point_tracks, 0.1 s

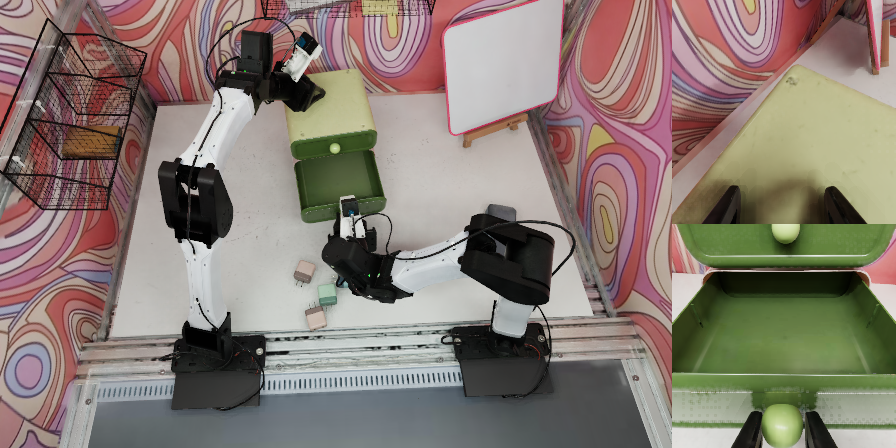R 22 -16 939, -16 -69 70, 99 -16 6, 24. L -52 -314 953, 63 -22 74, 65 67 -36, 51. Camera 933, -2 -47 -88
0: (355.7, 256.5, 0.854)
1: (336.2, 218.3, 0.937)
2: (355.3, 215.3, 0.940)
10: (274.9, 86.2, 0.864)
11: (323.5, 96.1, 0.940)
12: (303.8, 79.1, 0.966)

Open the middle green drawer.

0: (357.1, 258.2, 0.853)
1: (340.0, 219.9, 0.937)
2: (354.2, 217.7, 0.939)
10: (275.2, 88.8, 0.870)
11: (323.5, 99.8, 0.946)
12: (304.3, 83.5, 0.974)
